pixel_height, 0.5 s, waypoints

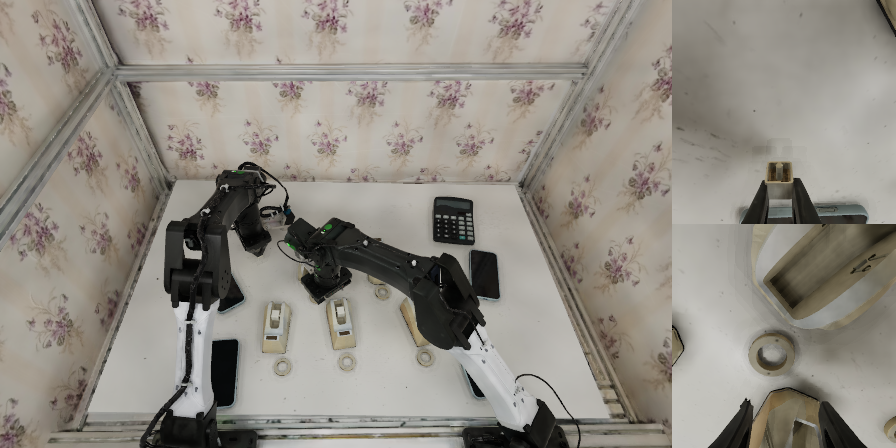R -16 825 462, -4 100 9, 79 -2 61, 47. L -197 826 591, 2 100 0, 51 -1 -86, 17. Camera 870, 1 77 64, 100 -1 0

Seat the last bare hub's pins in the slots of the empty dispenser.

R379279134509528507499 L286241112506558499494
